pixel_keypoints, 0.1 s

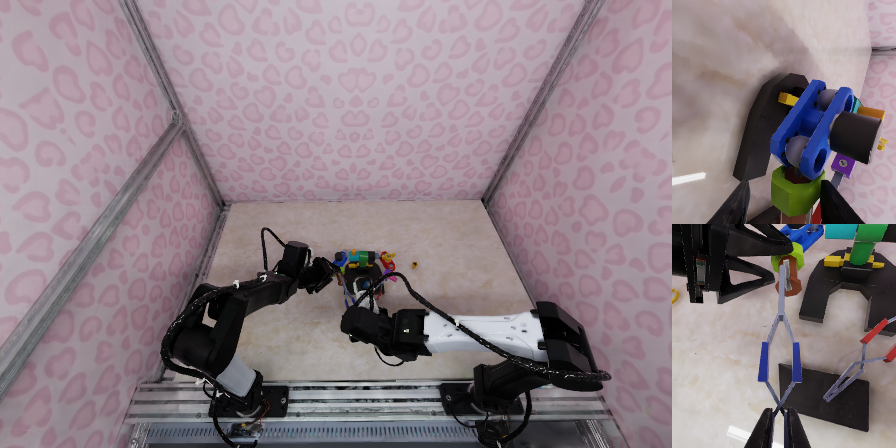R 56 247 761, -30 1 95, 95 -10 30, 11. L -9 160 898, 69 7 72, 53 -72 -44, 47. Camera 872, -1 -66 -75

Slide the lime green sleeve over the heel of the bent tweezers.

R539658500517636502523635498 L473578504507560500495583507
